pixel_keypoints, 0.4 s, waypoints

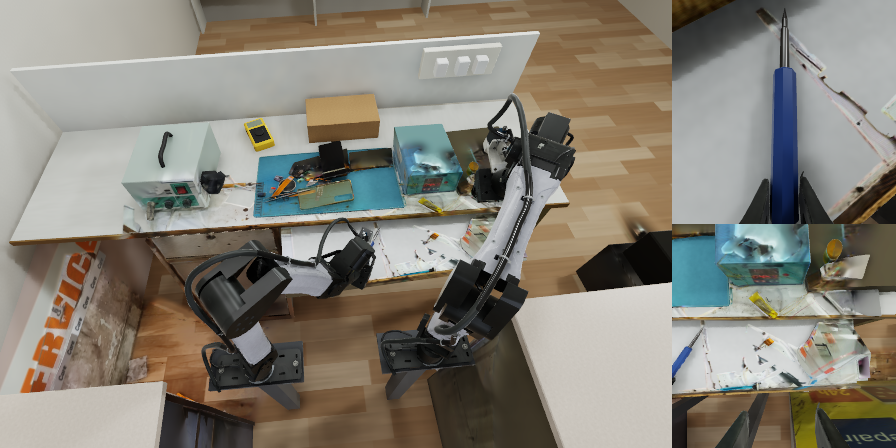R 330 -72 779, -1 7 100, 100 -6 2, 41. L 62 114 977, 32 -5 95, 87 40 -28, 18. Camera 910, -2 -55 -84

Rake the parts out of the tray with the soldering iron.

R675435500632452500662449500 L495556520508545524501543517
